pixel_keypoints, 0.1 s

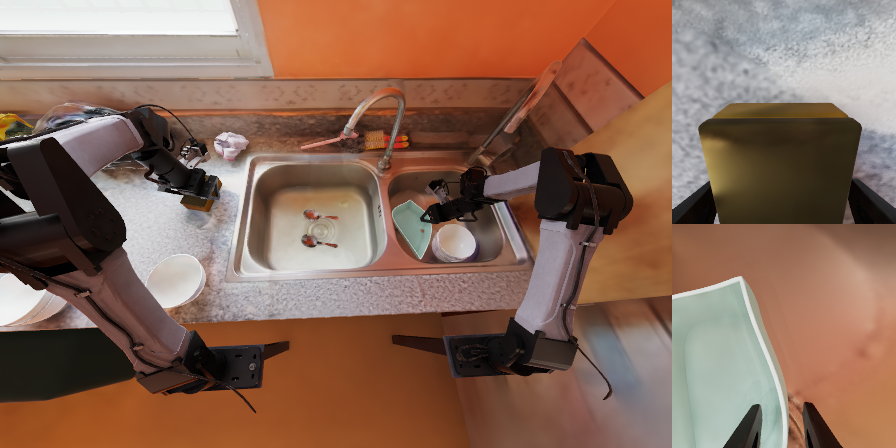R 338 -24 818, -46 24 86, 85 -16 50, 31. L -389 -87 630, 1 34 94, 98 16 -7, 92. Camera 741, 2 -44 -90

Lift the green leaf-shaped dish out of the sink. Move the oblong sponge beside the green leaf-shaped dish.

R619476500586491504593488497 L336419503384459503348451502
